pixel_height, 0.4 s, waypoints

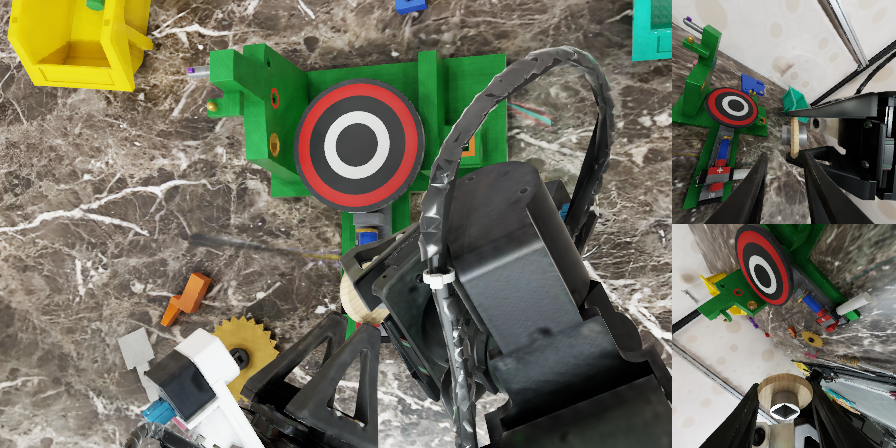R -137 504 -5, -74 64 20, 33 60 -73, 51. L -161 509 -40, 39 24 89, 77 -62 -16, 38. Camera 692, -31 95 8, 95 32 0

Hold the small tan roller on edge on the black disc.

R378289187500500500460 L357324190502502498501
